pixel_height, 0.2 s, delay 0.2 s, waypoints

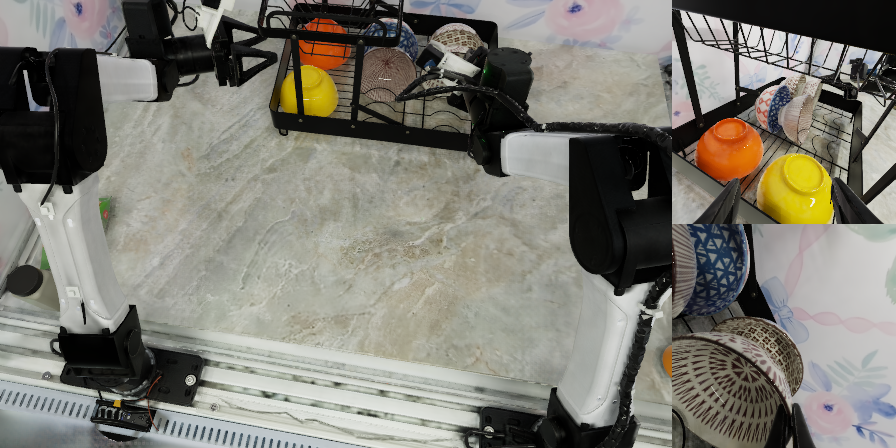R 233 596 596, 0 25 97, 43 -88 22, 4. L -125 573 600, 95 13 30, 32 -16 -94, 63. Camera 718, 0 91 42, 100 0 0

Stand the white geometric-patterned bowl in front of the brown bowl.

R471063114493498501496 L264046145500499500502
